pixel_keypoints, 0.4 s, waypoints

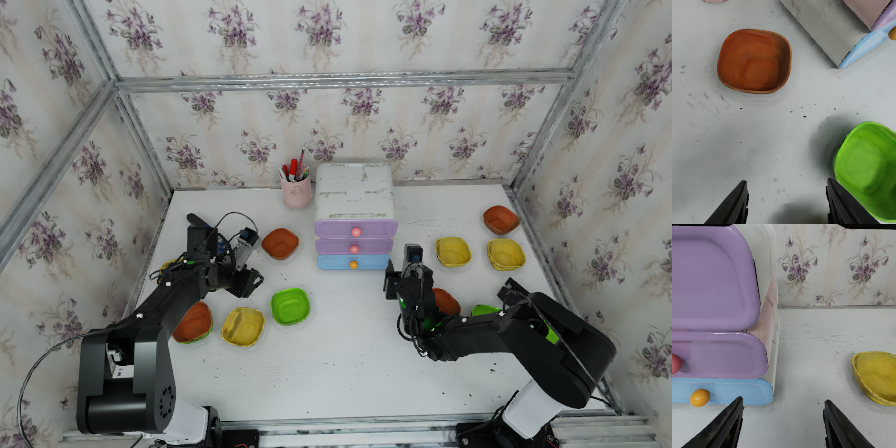R 166 98 906, -1 -59 81, 100 1 3, 63. L -210 125 908, 36 11 93, 85 38 -37, 58. Camera 877, 0 -64 -77

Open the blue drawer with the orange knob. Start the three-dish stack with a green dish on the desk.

R545621518528566519555567516 L391558517434591486420569502
